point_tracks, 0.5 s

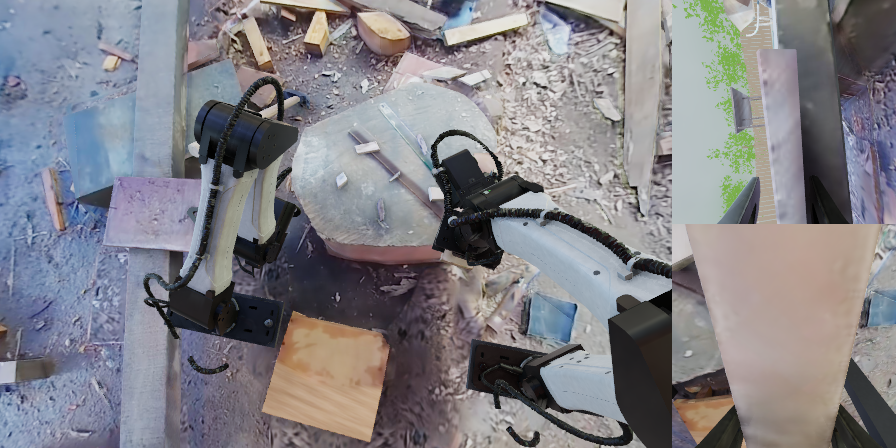R 224 41 715, 11 25 96, 93 33 -19, 56. L -290 -18 842, -88 -36 29, 18 31 93, 35. Camera 991, -10 -21 -97
0: (477.1, 231.6, 0.600)
1: (441.0, 240.1, 0.723)
2: (483.3, 254.6, 0.708)
10: (244.7, 236.8, 0.807)
11: (204.2, 219.6, 0.868)
12: (191.1, 211.0, 0.816)

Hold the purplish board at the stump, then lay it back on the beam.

0: (477.1, 233.0, 0.602)
1: (453.3, 246.3, 0.720)
2: (472.8, 252.8, 0.713)
10: (243.9, 235.8, 0.804)
11: (203.6, 219.0, 0.866)
12: (190.2, 210.7, 0.816)
